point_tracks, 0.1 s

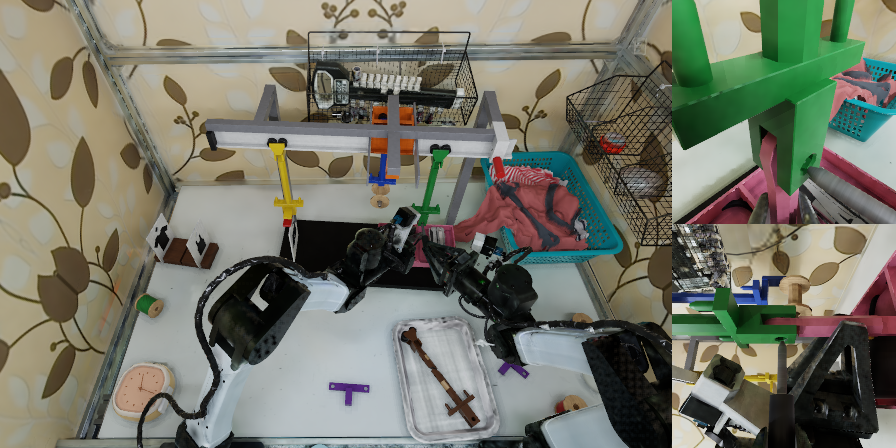R 194 51 825, -63 -60 50, 2 62 78, 13. L 184 22 906, 75 -42 51, 66 58 -49, 14. Camera 881, -2 -62 -78
0: (475.8, 287.7, 0.766)
1: (430.7, 243.7, 0.812)
2: (428.1, 252.9, 0.838)
10: (380.3, 258.0, 0.844)
11: (422.4, 237.9, 0.897)
12: (411.2, 229.2, 0.914)

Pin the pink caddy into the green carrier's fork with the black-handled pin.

0: (475.6, 286.5, 0.766)
1: (430.2, 244.4, 0.818)
2: (428.6, 249.9, 0.834)
10: (381.0, 258.0, 0.845)
11: (420.6, 236.5, 0.902)
12: (414.0, 231.3, 0.912)
